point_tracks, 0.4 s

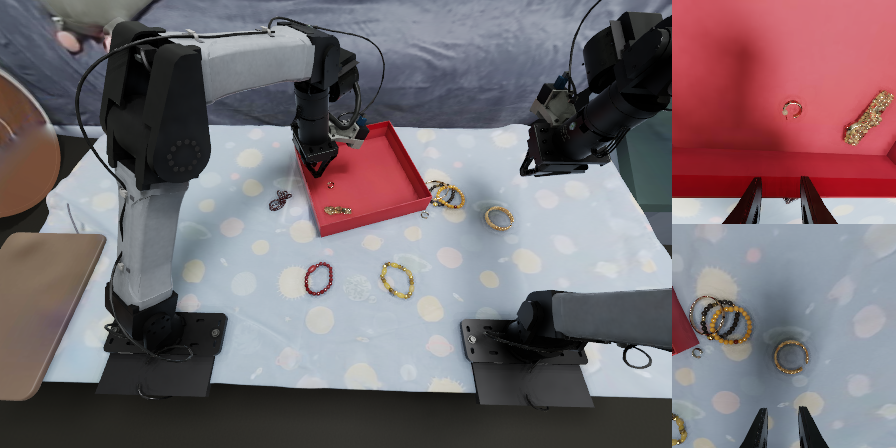R 346 -94 507, 0 29 96, 100 2 0, 23. L -46 -121 626, -3 56 83, 38 77 -50, 29. Camera 548, 0 -50 -87
0: (590.4, 129.1, 0.393)
1: (520.2, 170.2, 0.507)
2: (544.8, 170.6, 0.507)
10: (313.1, 121.4, 0.526)
11: (318.9, 176.3, 0.613)
12: (311.0, 160.9, 0.638)

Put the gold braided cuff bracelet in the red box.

0: (554.3, 155.2, 0.447)
1: (500.4, 193.9, 0.557)
2: (523.0, 194.4, 0.556)
10: (277.4, 111.4, 0.491)
11: (291.8, 169.4, 0.582)
12: (282.1, 153.6, 0.605)
